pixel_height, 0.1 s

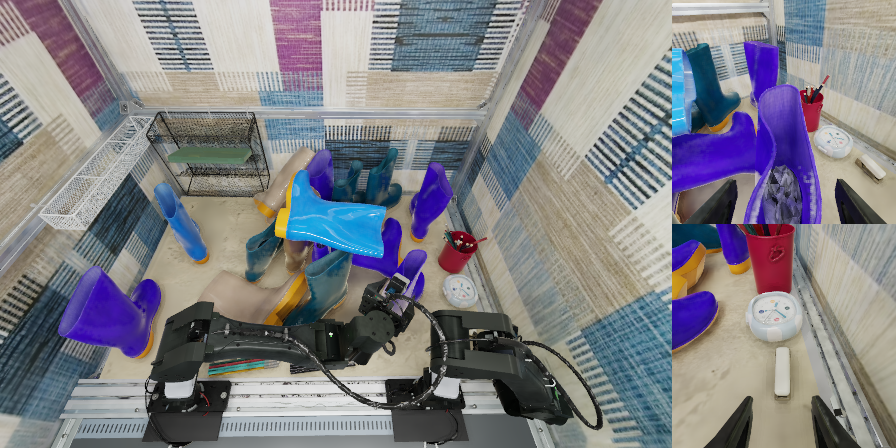R 404 780 253, 11 45 89, 99 1 -13, 44. L 150 619 309, 58 19 79, 80 3 -59, 69. Camera 868, 0 77 64, 100 -1 0

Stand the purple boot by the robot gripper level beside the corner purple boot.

R485338089500500500501 L401287248500502499499
